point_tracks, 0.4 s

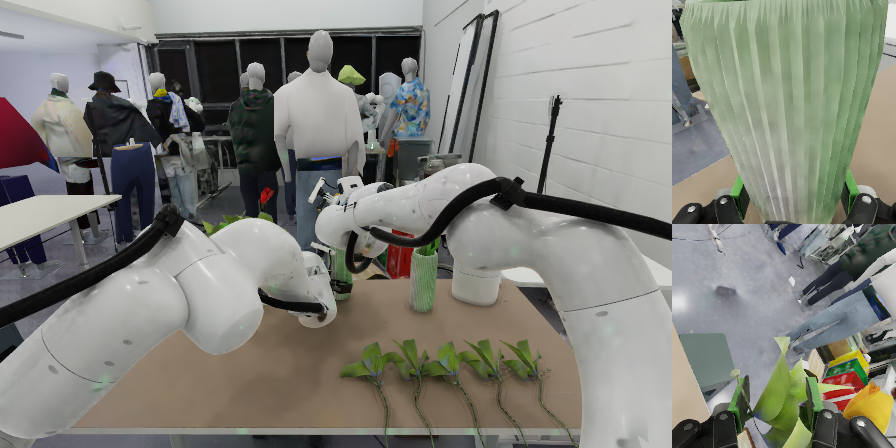R -27 -19 1164, -44 13 89, 43 -84 34, 52. L 17 182 1173, 58 7 81, 79 19 -58, 73. Camera 606, -1 -94 -33
0: (345.1, 211.9, 1.057)
1: (322.2, 227.7, 1.152)
2: (332.3, 208.5, 1.176)
10: (317.8, 283.7, 1.075)
11: (353.4, 285.7, 1.146)
12: (330.0, 277.5, 1.200)

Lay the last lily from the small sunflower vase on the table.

0: (345.3, 211.6, 1.058)
1: (325.4, 221.5, 1.159)
2: (329.2, 214.0, 1.169)
10: (317.8, 283.7, 1.075)
11: (348.1, 283.9, 1.157)
12: (334.8, 279.2, 1.188)
